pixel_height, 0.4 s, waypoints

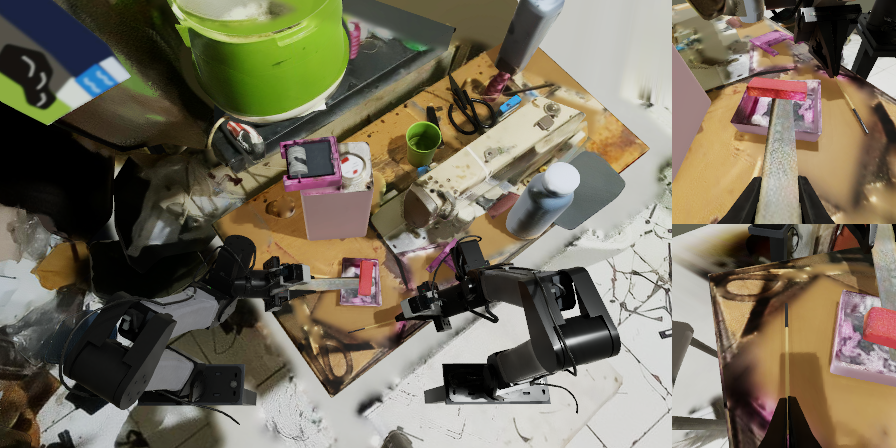R 140 1038 200, -85 49 -21, -26 -3 97, 2. L -55 1001 261, 89 44 10, 9 5 -99, 27. Camera 1051, 0 93 37, 100 0 0

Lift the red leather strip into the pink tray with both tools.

R402321013497500499498 L308288043495500503474
